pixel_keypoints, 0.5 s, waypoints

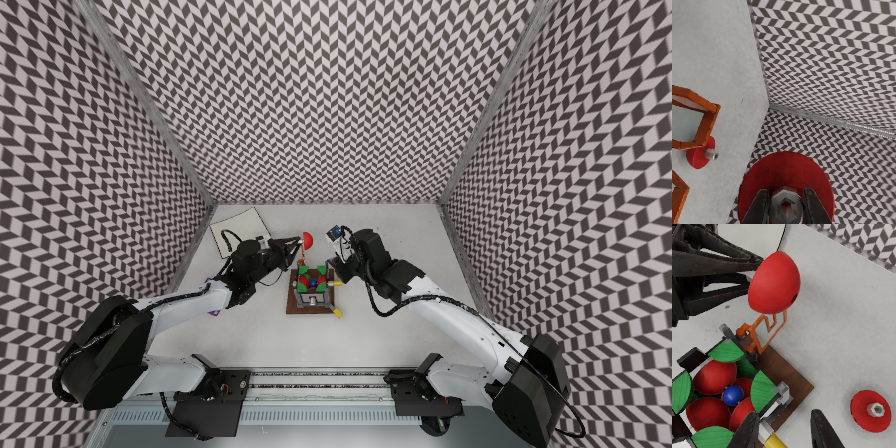R -4 103 664, -57 -4 82, 71 -54 46, 30. L -128 60 728, 60 -45 66, 1 -83 -56, 19. Camera 799, -1 -63 -77

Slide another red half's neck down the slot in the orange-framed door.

R527558480491555467503535476 L434561518460524518461532508
